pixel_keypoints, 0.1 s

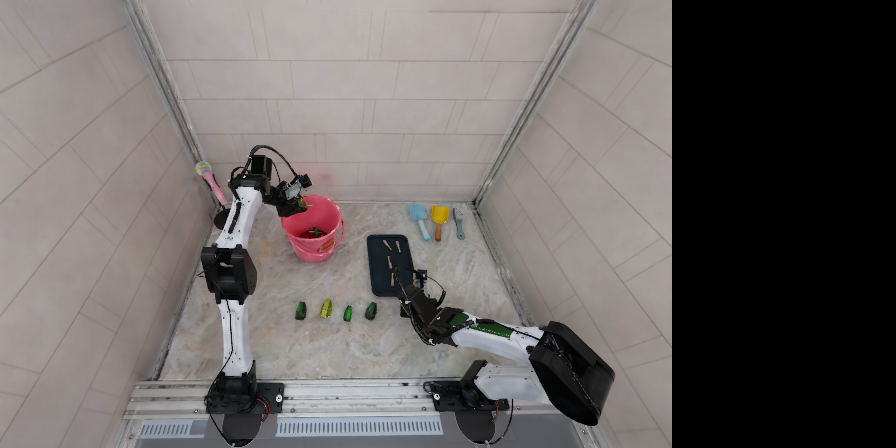R 251 238 899, 9 -13 99, -99 -7 8, 27. L -118 -67 935, 61 15 77, -33 -84 42, 45. Camera 892, 0 -65 -76

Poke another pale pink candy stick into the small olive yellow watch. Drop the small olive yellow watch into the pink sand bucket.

R584631501582607500570605500 L438459500463461498468480502
